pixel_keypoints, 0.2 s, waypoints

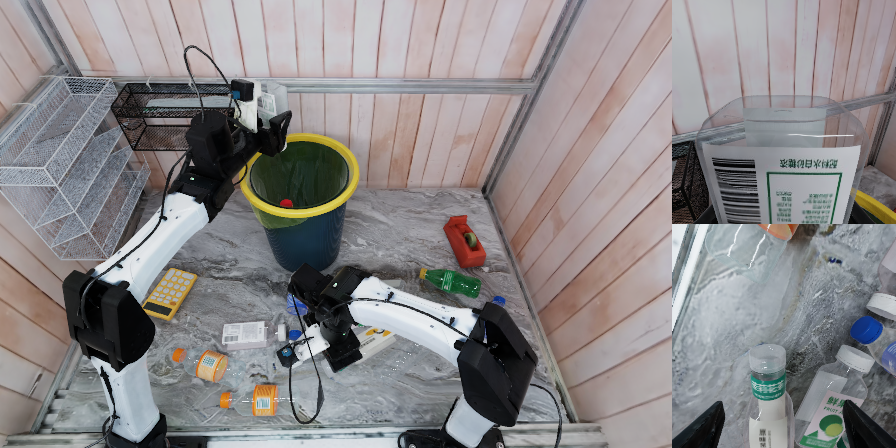R -16 264 778, -14 65 74, -51 -69 51, 81. L -128 -232 764, 47 -72 51, 88 36 -31, 57. Camera 874, 1 -64 -77

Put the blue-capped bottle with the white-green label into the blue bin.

R502651499508721496485664496 L402382488447333491426323480
